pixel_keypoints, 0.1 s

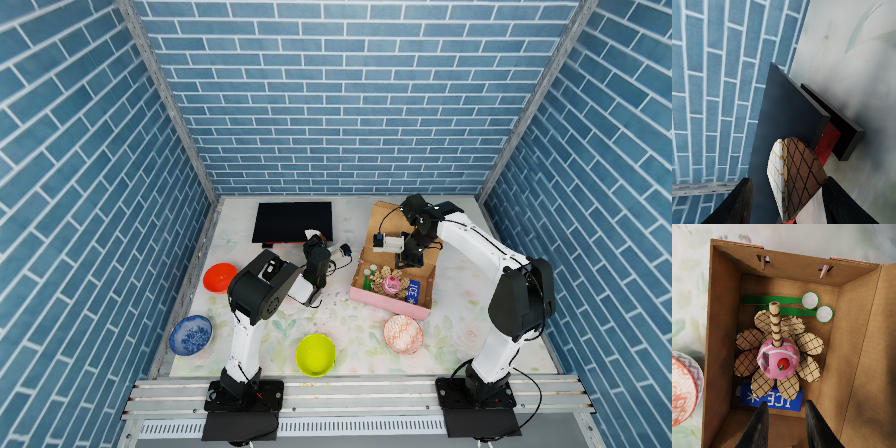R 190 119 863, -29 59 76, 14 -76 64, 27. L -65 65 996, -4 -58 81, 28 77 57, 51. Camera 889, 1 -64 -77

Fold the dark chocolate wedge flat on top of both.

R582527500562570497562547503 L482562501486538501480515503
